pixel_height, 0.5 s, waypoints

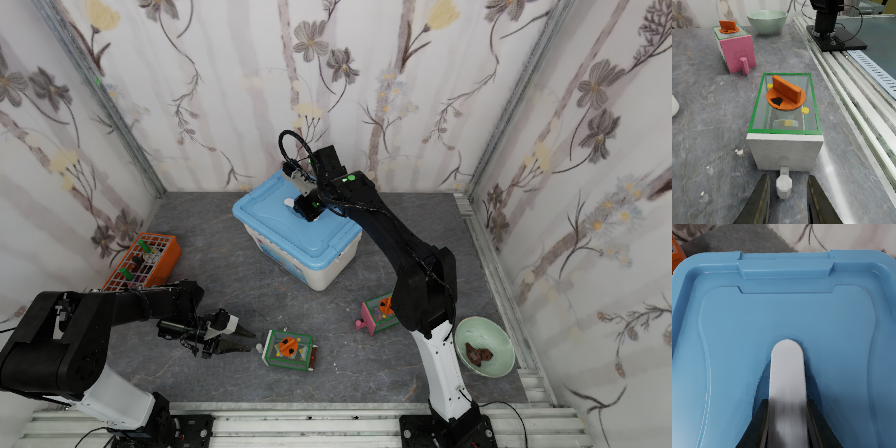R -92 589 547, -56 71 43, 61 0 79, 26. L -206 729 233, 92 36 -13, -14 0 -99, 28. Camera 803, 0 77 63, 100 -1 0

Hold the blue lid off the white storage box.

R299196248507500507474 L248342074500500500501
